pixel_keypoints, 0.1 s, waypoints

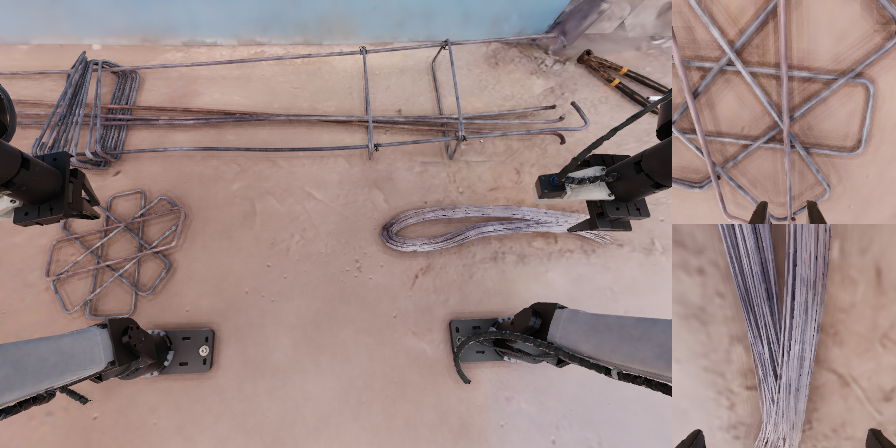R 409 -32 511, -6 29 95, 1 -96 29, 81. L -402 -25 482, -1 31 95, -22 -93 30, 21. Camera 567, 3 -28 -96

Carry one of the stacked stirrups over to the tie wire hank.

R766455632714526610704457600 L186465618254489589253516595
